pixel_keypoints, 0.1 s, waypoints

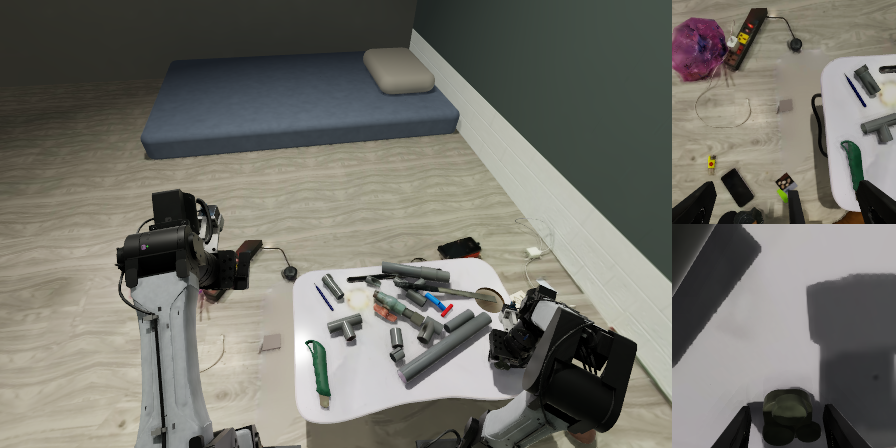R 419 346 830, -2 69 72, 96 20 -17, 50. L -225 99 637, -2 26 97, 100 -2 3, 95. Camera 847, 2 -69 -72

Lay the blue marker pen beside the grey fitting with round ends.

R685671494649696496682708494
